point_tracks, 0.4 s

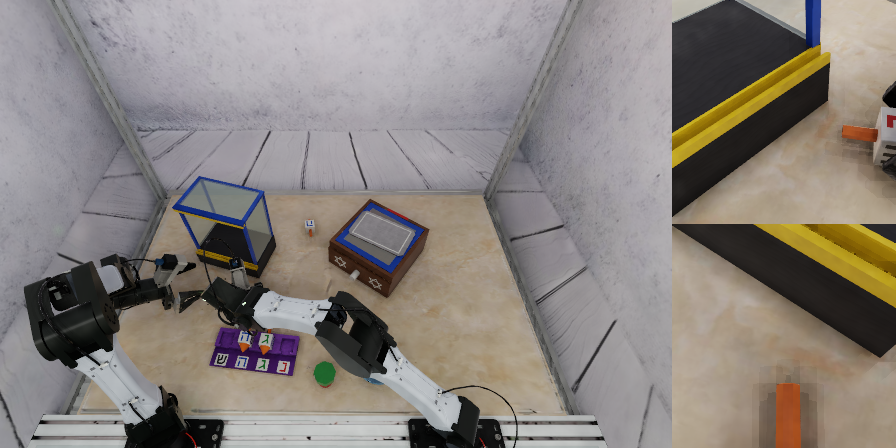R -249 191 959, -23 -6 97, 95 -23 21, 58. L -371 148 929, 79 -13 60, 51 69 -51, 91. Camera 879, 0 -65 -76
0: (244.1, 306.4, 0.842)
1: (230.9, 297.6, 0.951)
2: (259.5, 289.9, 0.967)
10: (146.1, 290.7, 0.857)
11: (202.9, 296.3, 0.901)
12: (190.3, 263.9, 0.958)

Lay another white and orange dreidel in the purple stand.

0: (244.6, 306.3, 0.844)
1: (237.4, 296.3, 0.956)
2: (253.5, 291.9, 0.965)
10: (146.1, 290.6, 0.857)
11: (203.0, 296.4, 0.900)
12: (190.3, 263.7, 0.958)
